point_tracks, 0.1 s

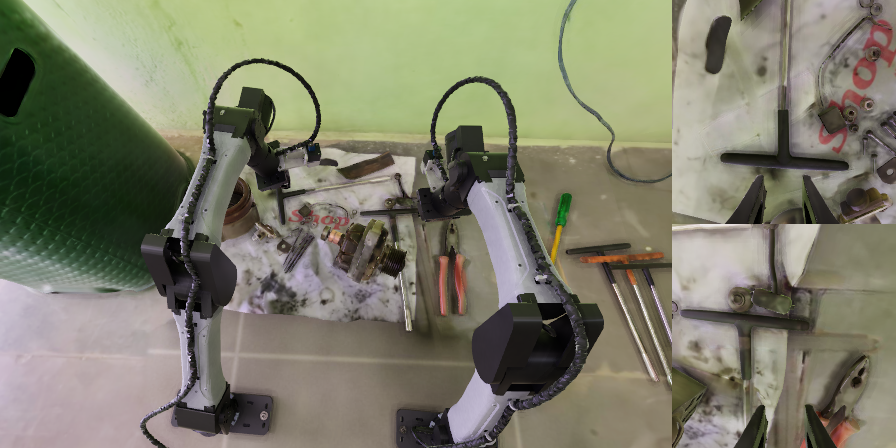R 205 -25 708, -11 21 97, 99 -11 13, 28. L -120 -104 749, 25 24 94, 22 93 -30, 28. Camera 756, -1 -36 -93
0: (452.7, 196.7, 0.592)
1: (417.6, 213.8, 0.705)
2: (437.8, 211.6, 0.712)
10: (260.8, 157.7, 0.637)
11: (286.8, 189.1, 0.742)
12: (283.3, 171.2, 0.756)

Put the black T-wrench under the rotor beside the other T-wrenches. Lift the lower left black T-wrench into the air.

0: (433.7, 188.1, 0.601)
1: (403.4, 209.8, 0.713)
2: (424.0, 209.1, 0.717)
10: (260.8, 157.7, 0.637)
11: (286.8, 189.1, 0.742)
12: (283.3, 171.1, 0.756)
